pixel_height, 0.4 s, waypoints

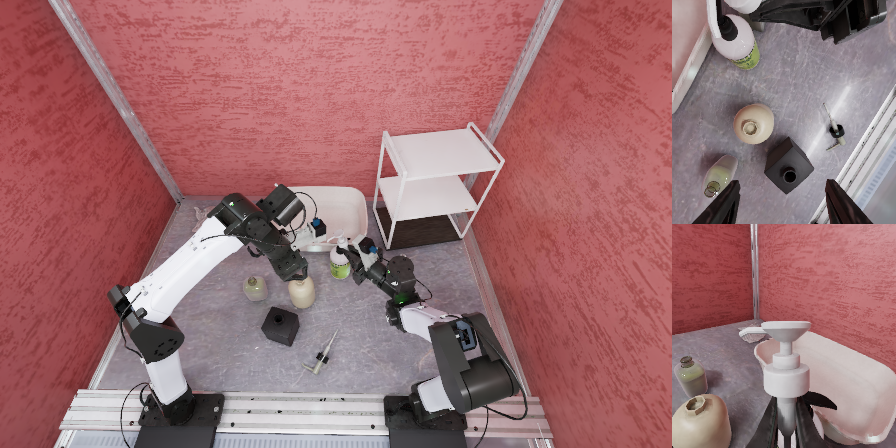R 27 683 471, -72 2 70, 69 -11 72, 11. L -98 627 383, 32 94 11, 49 -7 -87, 61. Camera 898, 0 77 64, 100 0 0

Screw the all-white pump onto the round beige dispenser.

R331269198515475497494 L301265269489486486499
